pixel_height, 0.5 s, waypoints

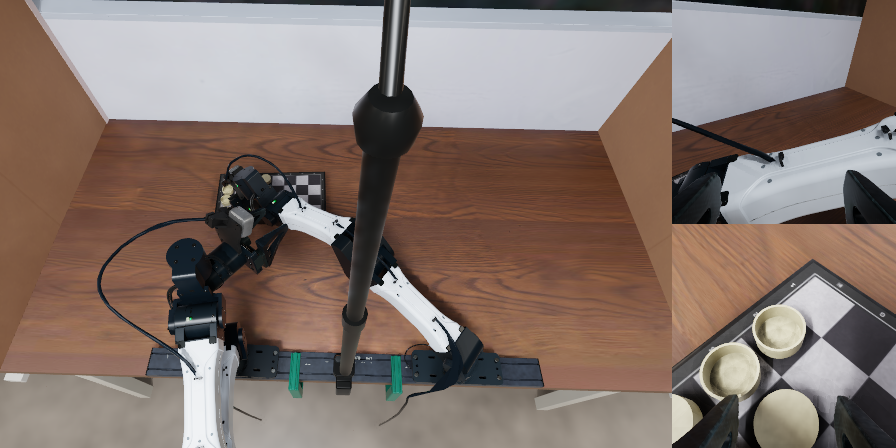R -264 931 642, -57 60 56, 71 1 71, 42. L -123 671 403, 66 4 75, 75 -10 -65, 58. Camera 996, 0 86 51, 100 -1 0

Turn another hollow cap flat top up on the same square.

R237182125504501505501 L271222325500500500500
